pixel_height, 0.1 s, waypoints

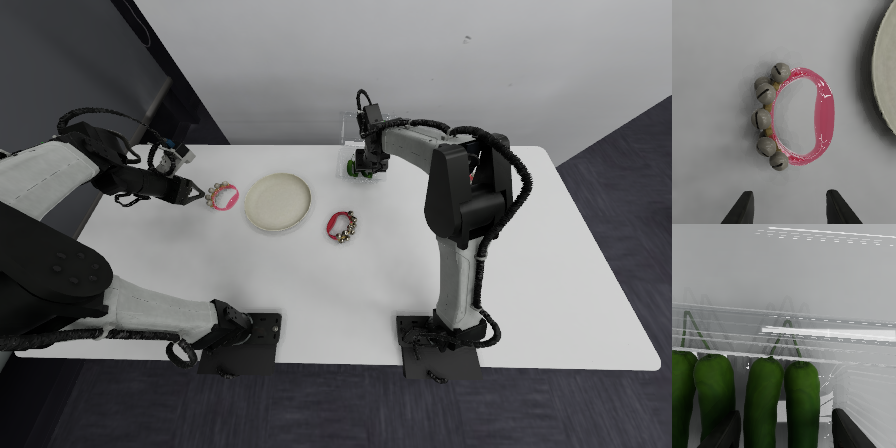R 109 543 451, 2 92 38, 100 -1 -1, 54. L -412 456 297, 15 91 39, 93 0 -35, 41. Camera 568, -1 92 39, 100 1 0

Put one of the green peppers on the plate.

R368169021498501501491 L194192112499500500499
